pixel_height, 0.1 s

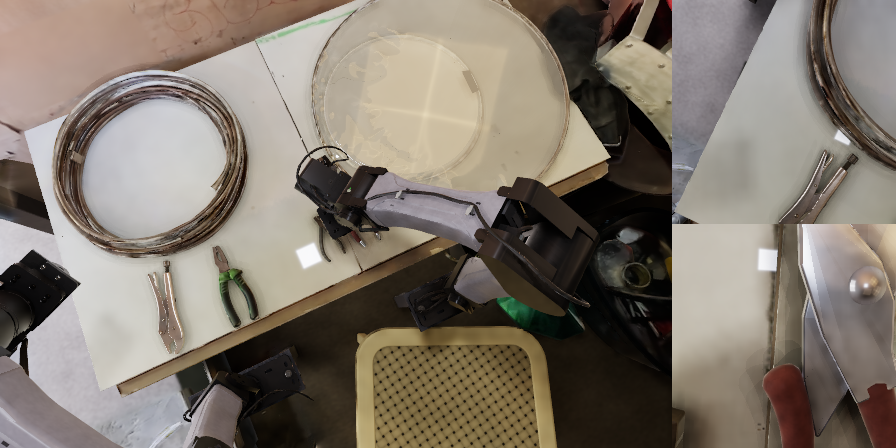R 17 781 189, -8 99 15, 87 -1 50, 15. L -409 539 21, -34 89 29, 65 0 76, 80. Camera 796, 0 98 21, 100 0 0

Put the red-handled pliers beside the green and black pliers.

R345215054508493515485 L036294257500500500500
